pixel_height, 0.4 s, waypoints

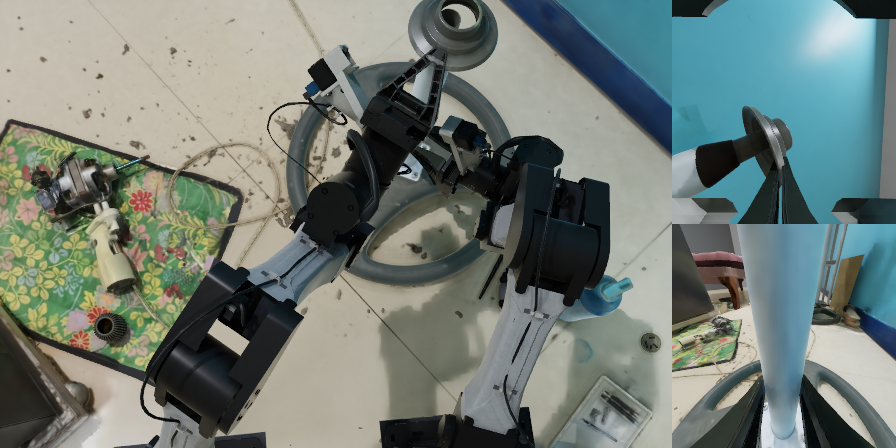R 127 956 359, -82 10 56, 56 0 83, 35. L 106 635 327, 47 -55 69, -26 -83 -49, 4. Camera 1145, 0 97 23, 100 0 0

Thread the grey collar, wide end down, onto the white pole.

R419138191501500500465 L426080450486497509496
